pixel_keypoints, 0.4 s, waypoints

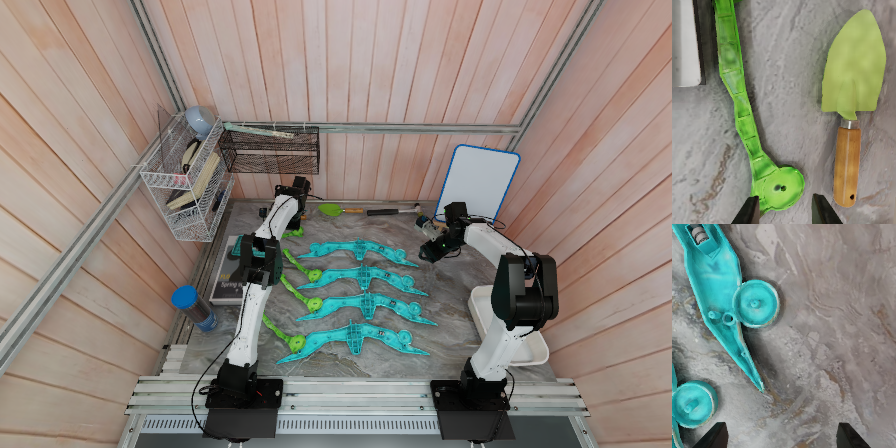R 323 98 960, -25 36 90, 79 -46 40, 58. L -186 -3 1062, -30 32 90, 2 -94 34, 29. Camera 886, 1 -65 -76

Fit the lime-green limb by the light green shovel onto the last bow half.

R611526500582551498599532502 L452483498445491496446513492
